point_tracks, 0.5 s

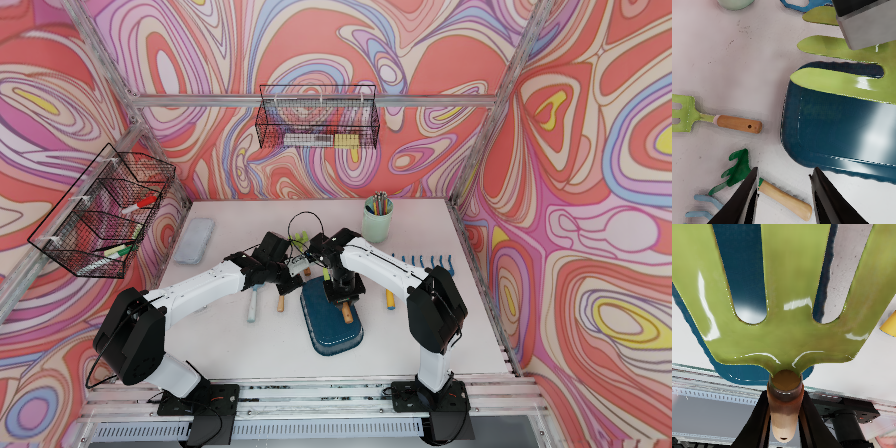R 23 228 810, 4 75 66, 96 -21 18, 23. L -112 163 871, 44 26 86, 42 79 -46, 44. Camera 899, 0 -64 -77
0: (343.2, 277.8, 0.730)
1: (336.9, 306.2, 0.806)
2: (351.4, 302.3, 0.813)
10: (274.8, 272.7, 0.769)
11: (303.2, 286.6, 0.857)
12: (295.7, 268.3, 0.886)

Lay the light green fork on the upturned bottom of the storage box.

0: (343.0, 282.6, 0.750)
1: (339.4, 309.4, 0.826)
2: (348.4, 307.0, 0.831)
10: (283.3, 261.9, 0.785)
11: (307.3, 277.3, 0.878)
12: (293.3, 265.5, 0.906)
